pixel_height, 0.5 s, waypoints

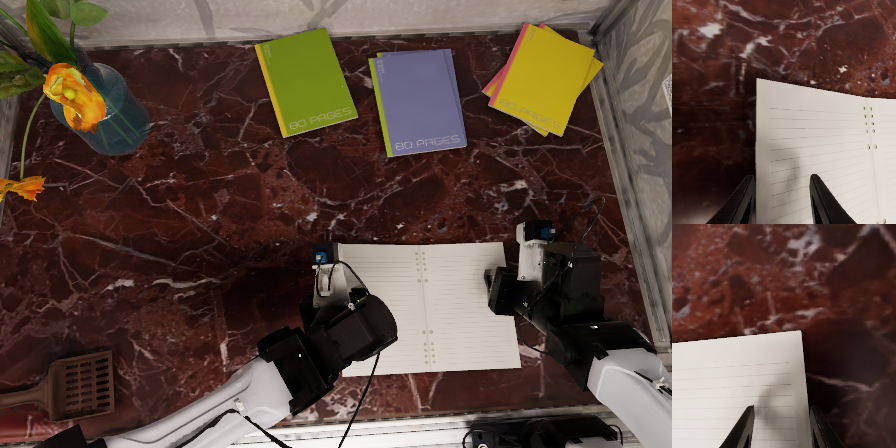R 290 740 122, -12 86 49, 99 16 -5, 41. L 33 710 91, 25 79 56, 95 -32 3, 40. Camera 758, 2 96 28, 100 -2 0

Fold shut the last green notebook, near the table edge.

R494281015497496504501 L366286075505502488499
